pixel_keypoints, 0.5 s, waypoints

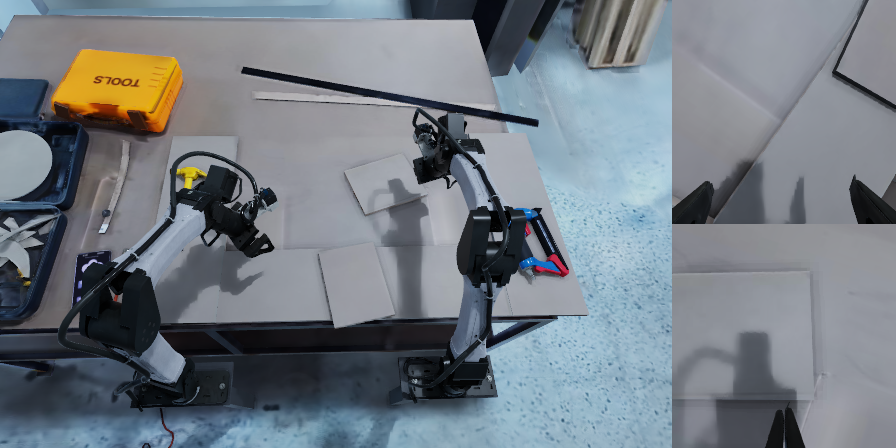R 236 -143 1070, -19 4 98, 94 -29 20, 0. L -191 29 961, 44 29 85, 60 62 -51, 92. Camera 985, 1 -47 -89

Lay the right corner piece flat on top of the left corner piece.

R604378546588392544594389541 L392497500436538501415499498
